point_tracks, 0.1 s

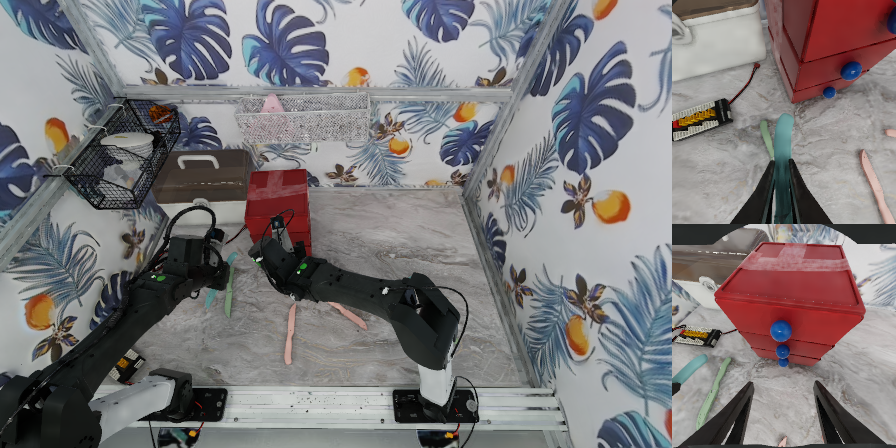R -143 68 821, -23 -29 93, 96 -20 18, 63. L -305 121 831, 15 -2 99, 97 18 -14, 16. Camera 872, 0 -63 -78
0: (286.5, 267.8, 0.709)
1: (267.4, 252.6, 0.813)
2: (298.1, 245.8, 0.828)
10: (198.3, 276.7, 0.712)
11: (230.6, 269.6, 0.828)
12: (218.4, 266.9, 0.833)

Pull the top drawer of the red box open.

0: (275.4, 264.7, 0.719)
1: (259.8, 247.0, 0.824)
2: (290.7, 241.8, 0.836)
10: (180.4, 278.8, 0.699)
11: (214.0, 271.8, 0.815)
12: (207.4, 270.0, 0.818)
